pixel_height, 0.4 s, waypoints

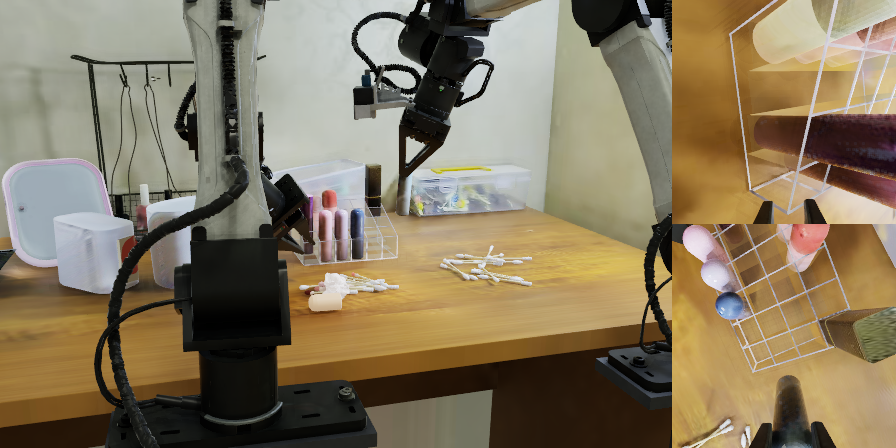R 104 157 964, -35 93 12, 13 -7 99, 20. L -47 255 894, 51 68 53, 76 -64 10, 16. Camera 292, 0 25 97, 100 0 0

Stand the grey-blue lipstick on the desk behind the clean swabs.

R487166123496524496496 L303243038500500500498
